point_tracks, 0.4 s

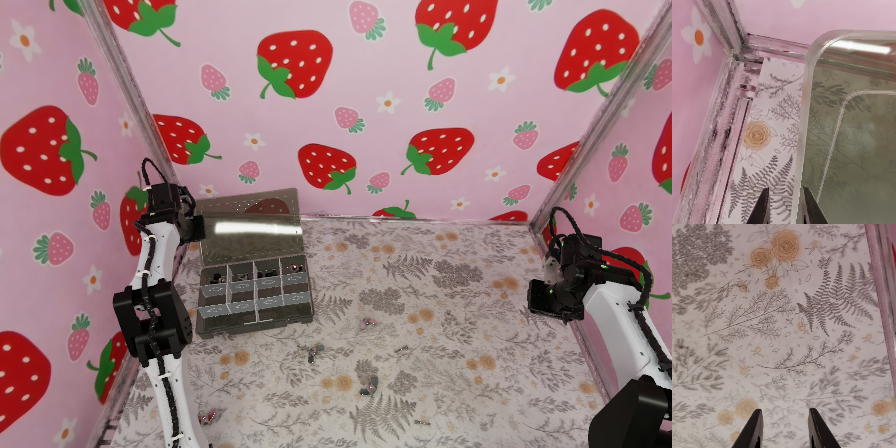R 461 188 809, 10 40 91, 96 20 -19, 31. L -402 23 1013, -8 10 99, 98 -14 10, 22. Camera 890, 0 -67 -75
0: (565.2, 295.6, 0.699)
1: (527.1, 304.0, 0.814)
2: (551.3, 309.6, 0.804)
10: (179.7, 228.4, 0.894)
11: (202.1, 231.1, 1.015)
12: (187.0, 233.3, 1.011)

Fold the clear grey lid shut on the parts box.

10: (180.7, 227.9, 0.892)
11: (202.8, 231.0, 1.013)
12: (187.7, 232.9, 1.009)
